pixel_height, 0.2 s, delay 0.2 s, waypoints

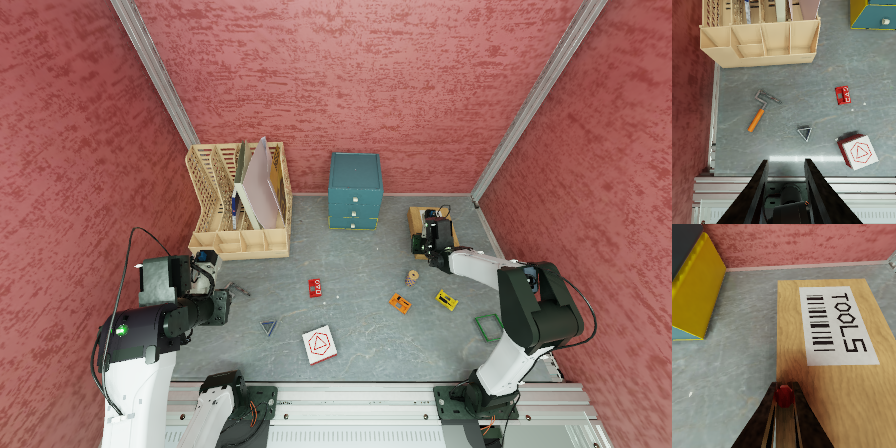R 308 733 520, 3 67 74, 100 0 -4, 15. L -263 565 223, 0 86 51, 100 0 0, 40. Camera 799, 1 78 63, 100 -1 0

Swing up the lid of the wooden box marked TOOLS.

R421237082498497518495 L220302234500500500500
